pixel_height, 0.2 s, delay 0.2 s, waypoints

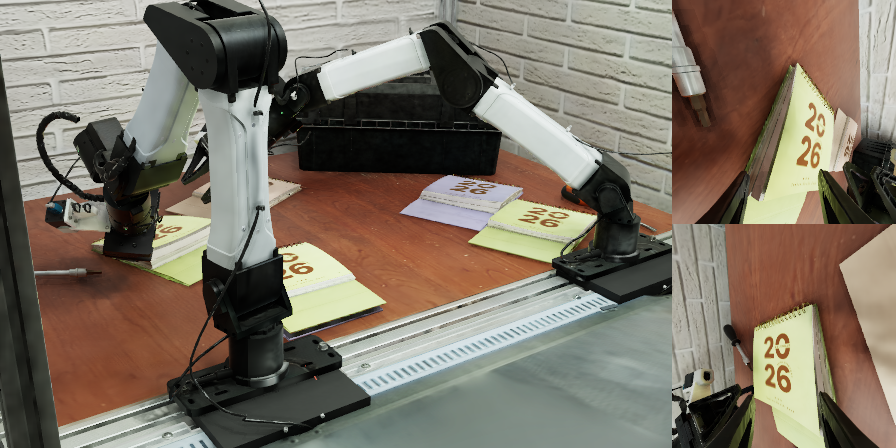R -219 485 1294, -74 62 -25, 51 77 40, 51. L -293 509 1143, -16 67 72, 3 -73 69, 53. Camera 563, 0 39 92, 100 -1 0

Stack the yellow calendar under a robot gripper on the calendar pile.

R202206049499498494501 L129239047504498504499
